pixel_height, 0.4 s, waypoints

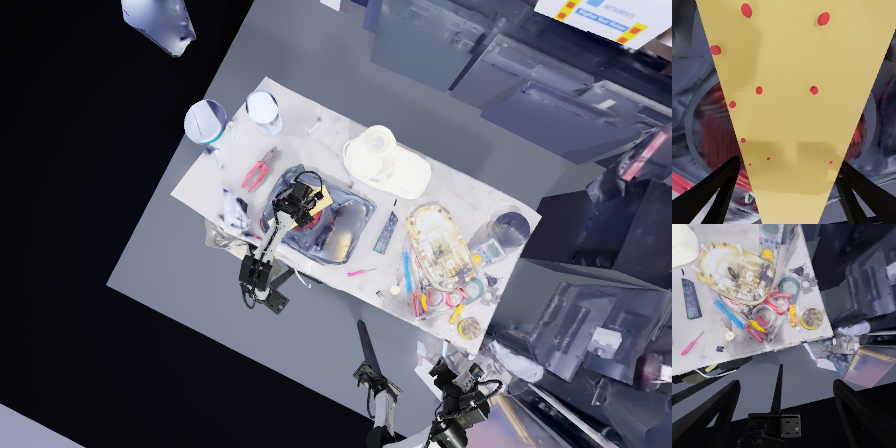R 389 1091 -436, 32 87 38, 77 -1 -63, 94. L -144 1332 114, 7 100 5, 54 0 -84, 93. Camera 1416, 0 100 4, 100 0 0

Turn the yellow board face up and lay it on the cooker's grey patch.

R453369325 L301211081500500499445
